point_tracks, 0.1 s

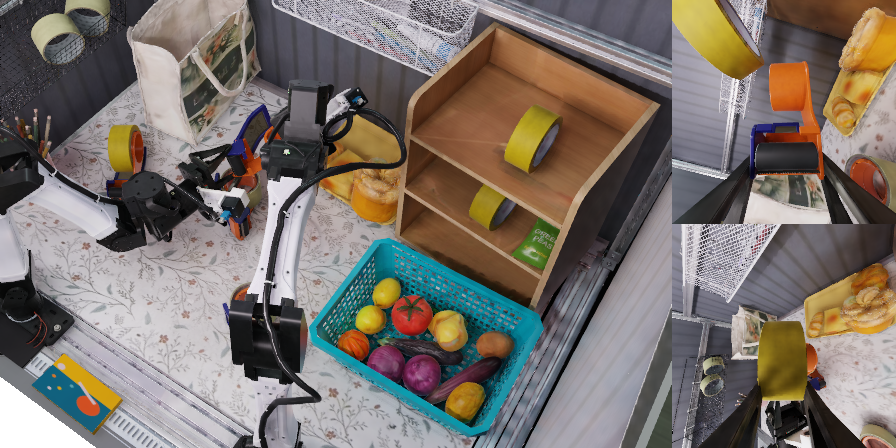R -56 -171 1236, -5 -35 94, 54 78 32, 42. L -197 -117 1375, 70 -62 36, 23 67 70, 60. Camera 1248, -1 -59 -81
0: (303.4, 140.3, 1.124)
1: (292.5, 108.2, 1.226)
2: (312.9, 138.1, 1.246)
10: (182.5, 200.6, 1.331)
11: (238.7, 177.5, 1.403)
12: (224.7, 146.3, 1.347)

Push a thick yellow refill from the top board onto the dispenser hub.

0: (291.8, 125.2, 1.136)
1: (283.5, 99.5, 1.239)
2: (289.0, 109.6, 1.248)
10: (182.6, 200.6, 1.331)
11: (235.2, 169.8, 1.389)
12: (228.5, 154.6, 1.361)
